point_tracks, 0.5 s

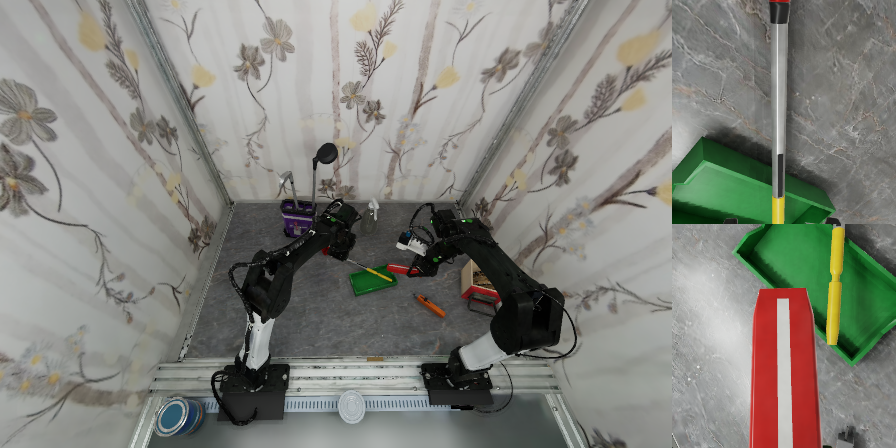R 247 154 809, -49 57 66, 46 -47 75, 27. L 41 106 914, 28 42 86, 48 -84 25, 35. Camera 897, 1 -63 -78
0: (439.8, 253.0, 0.730)
1: (409.8, 275.6, 0.791)
2: (413.2, 266.8, 0.826)
10: (338.2, 241.3, 0.810)
11: (350.6, 246.4, 0.920)
12: (343.6, 259.3, 0.907)

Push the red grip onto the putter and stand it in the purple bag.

0: (439.8, 253.0, 0.730)
1: (410.8, 273.0, 0.801)
2: (412.2, 269.3, 0.816)
10: (342.9, 248.8, 0.868)
11: (354.0, 253.0, 0.978)
12: (347.4, 265.3, 0.964)
